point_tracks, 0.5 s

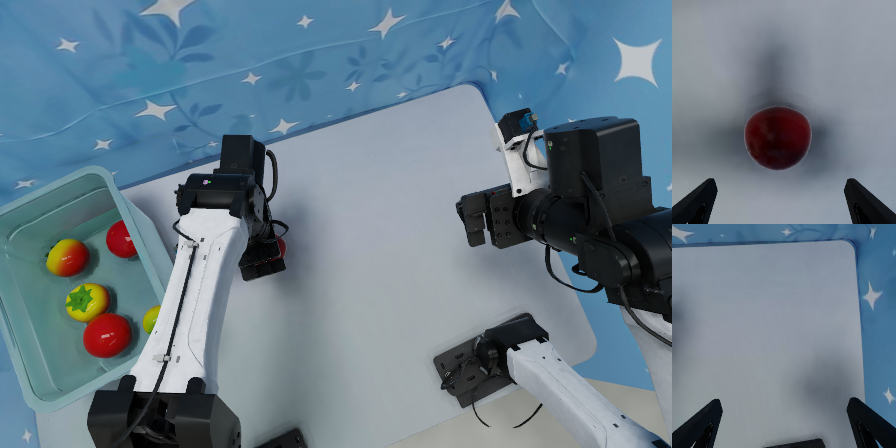R 217 -34 537, -13 -22 97, 96 -27 7, 94. L -129 29 683, 0 24 97, -29 -93 22, 94. Camera 754, 0 -26 -96
0: (553.8, 217.2, 0.421)
1: (455.6, 210.3, 0.533)
2: (533.7, 188.2, 0.541)
10: (246.4, 224.5, 0.567)
11: (253.5, 210.4, 0.696)
12: (269.9, 272.2, 0.670)

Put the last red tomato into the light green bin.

0: (553.8, 217.3, 0.422)
1: (455.6, 210.3, 0.533)
2: (533.6, 188.1, 0.542)
10: (251.0, 235.0, 0.611)
11: (257.2, 219.9, 0.741)
12: (272.1, 278.5, 0.715)
